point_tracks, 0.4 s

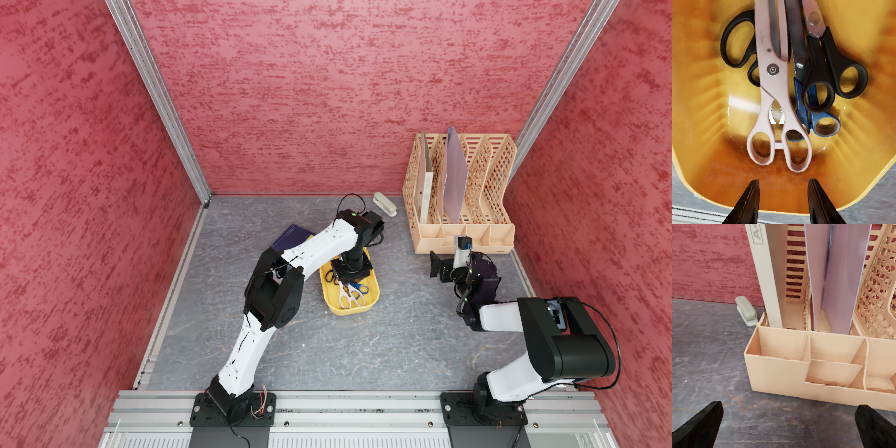R 338 88 930, -10 -56 82, 99 -10 5, 92. L 44 169 898, 2 69 72, 93 -27 23, 36. Camera 892, 1 -63 -78
0: (465.4, 281.4, 0.831)
1: (429.7, 254.9, 0.927)
2: (465.9, 251.1, 0.933)
10: (351.9, 256.7, 0.811)
11: (360.0, 278.9, 0.904)
12: (342.3, 285.0, 0.891)

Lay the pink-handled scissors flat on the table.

10: (351.2, 258.7, 0.811)
11: (358.4, 282.0, 0.903)
12: (340.5, 287.9, 0.888)
